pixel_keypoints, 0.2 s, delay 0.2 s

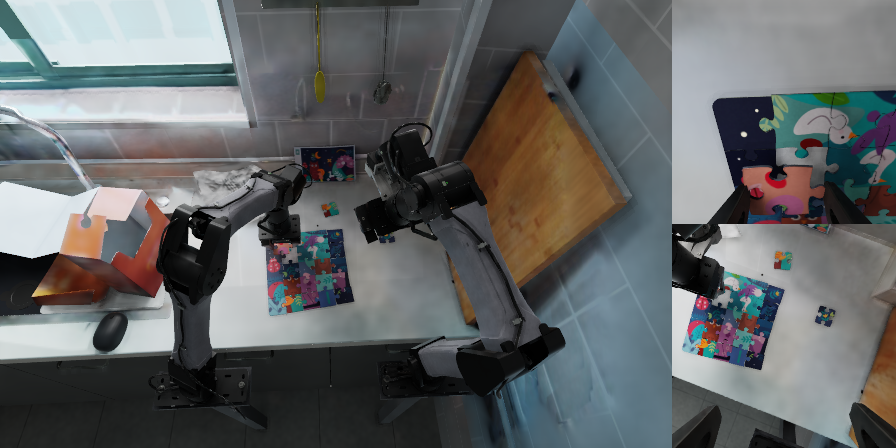R 95 -11 746, -19 15 97, 91 -34 23, 91. L -141 53 1005, -2 54 84, 99 -7 7, 52. Camera 919, 1 -54 -84

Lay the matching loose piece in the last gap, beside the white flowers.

R570473500522507499573477501 L448498504465533503441537503
